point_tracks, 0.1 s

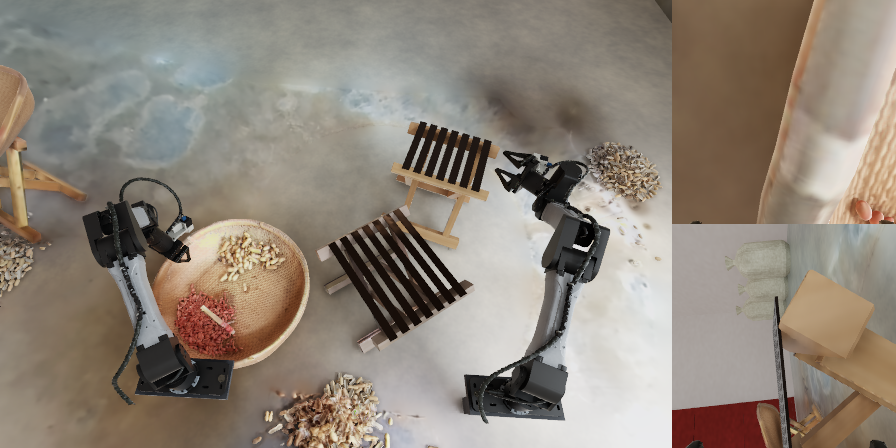R 522 -191 1118, -62 -63 47, 1 60 80, 71. L -535 106 1224, 15 46 87, 87 36 -34, 75. Camera 1202, 1 -51 -86
0: (537.1, 184.7, 1.061)
1: (508.5, 151.7, 1.082)
2: (497.9, 173.0, 1.154)
10: (159.0, 240.0, 1.120)
11: (189.5, 260.3, 1.208)
12: (169.6, 249.6, 1.241)

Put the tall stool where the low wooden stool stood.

0: (535.5, 184.9, 1.068)
1: (507.4, 151.9, 1.080)
2: (496.3, 171.7, 1.155)
10: (159.0, 240.0, 1.119)
11: (189.5, 260.4, 1.208)
12: (169.6, 249.6, 1.240)
